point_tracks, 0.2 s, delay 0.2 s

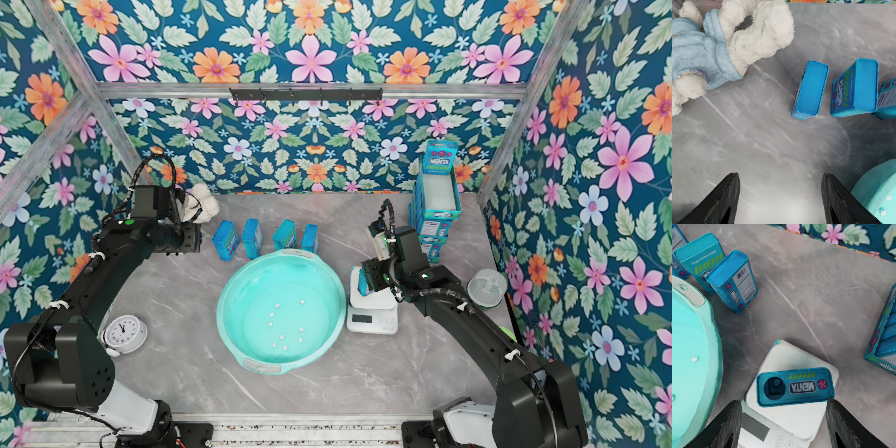R 97 98 852, -29 -4 96, 91 -31 26, 61. L -372 37 881, -2 7 100, 100 -1 2, 59. Camera 905, 0 -63 -78
0: (399.0, 273.1, 0.737)
1: (361.2, 270.3, 0.841)
2: (390.8, 258.7, 0.863)
10: (165.1, 236.9, 0.761)
11: (203.4, 238.7, 0.881)
12: (171.7, 238.9, 0.880)

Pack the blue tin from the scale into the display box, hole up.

0: (411.4, 291.6, 0.752)
1: (362.0, 278.4, 0.839)
2: (401.5, 259.6, 0.872)
10: (165.1, 236.9, 0.761)
11: (203.5, 238.6, 0.881)
12: (171.5, 238.8, 0.880)
